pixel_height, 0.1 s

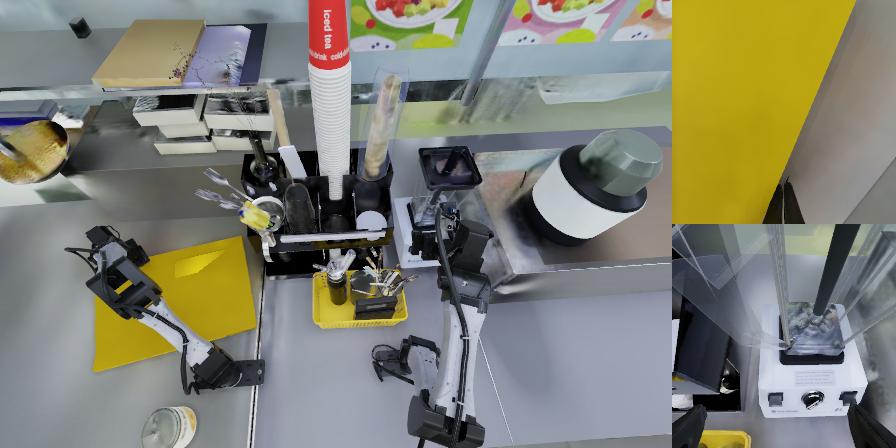R 251 656 379, -3 56 83, 100 -1 4, 92. L -736 960 461, -23 89 40, -53 -45 71, 0. Camera 974, -1 85 53, 100 1 0

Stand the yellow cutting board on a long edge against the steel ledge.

R432233318500500500500 L139266000492492499500
